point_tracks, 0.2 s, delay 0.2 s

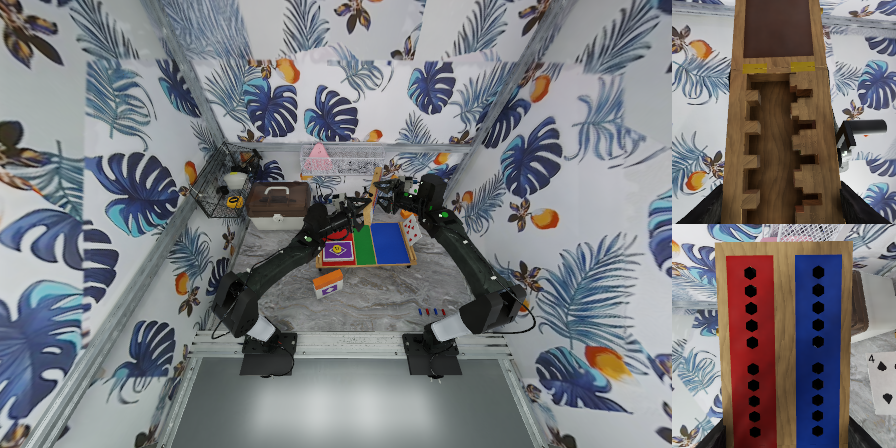R 145 -116 709, -78 -37 51, 18 64 74, 64. L 108 -53 664, 90 -41 15, -16 -63 -76, 64. Camera 899, 1 -63 -78
0: (408.9, 202.1, 0.648)
1: (376.2, 182.1, 0.677)
2: (376.8, 200.1, 0.740)
10: (336.0, 222.5, 0.646)
11: (367.9, 198.9, 0.632)
12: (368.8, 216.3, 0.696)

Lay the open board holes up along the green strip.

0: (409.0, 201.9, 0.647)
1: (376.5, 186.3, 0.691)
2: (376.7, 195.6, 0.723)
10: (336.2, 222.5, 0.646)
11: (368.0, 195.9, 0.622)
12: (369.1, 218.9, 0.706)
